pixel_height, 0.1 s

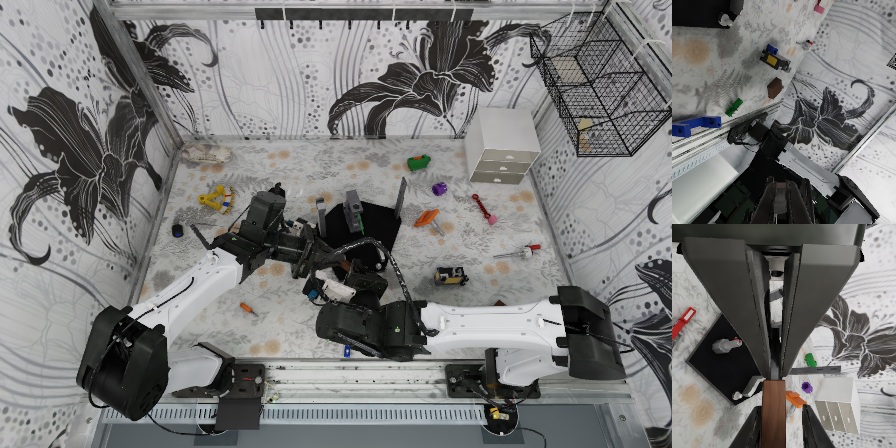R 34 698 309, -15 40 90, 36 -83 43, 29. L -3 703 337, 91 41 -2, 37 -81 47, 5. Camera 903, -1 86 52, 100 1 0

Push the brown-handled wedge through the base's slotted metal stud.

R353271203497498501501 L337259200500500500495
